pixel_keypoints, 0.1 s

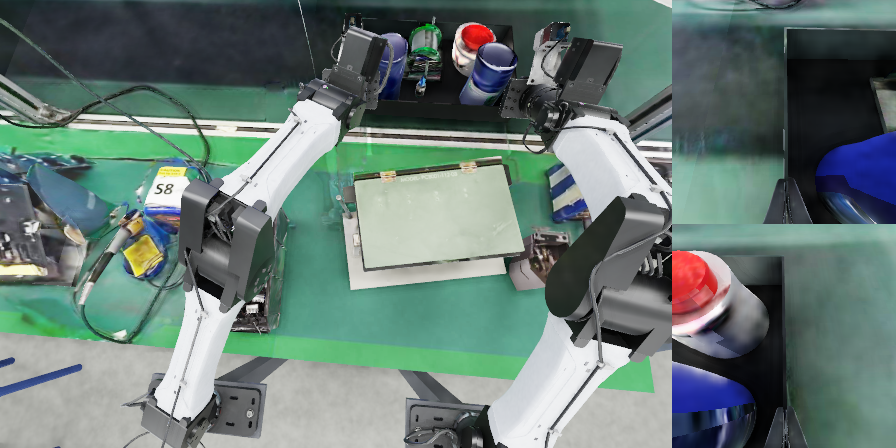R 361 -269 638, 8 -56 83, 100 8 -5, 3. L 33 -295 653, 8 -57 82, 100 7 -5, 3. Camera 626, -4 -25 -97

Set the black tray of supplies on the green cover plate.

R706315494675288489684288489 L515297487523271480515271481
